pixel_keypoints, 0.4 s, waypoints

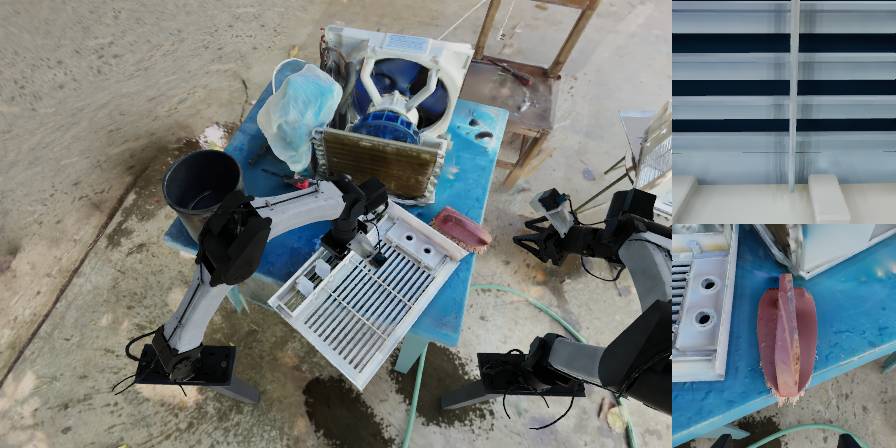R 415 19 810, -55 -11 82, 69 -62 38, 51. L 21 66 937, 1 51 86, -65 66 -38, 52. Camera 872, -1 -50 -86

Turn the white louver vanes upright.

R748525500678529499696497502 L507504500497555498517524502
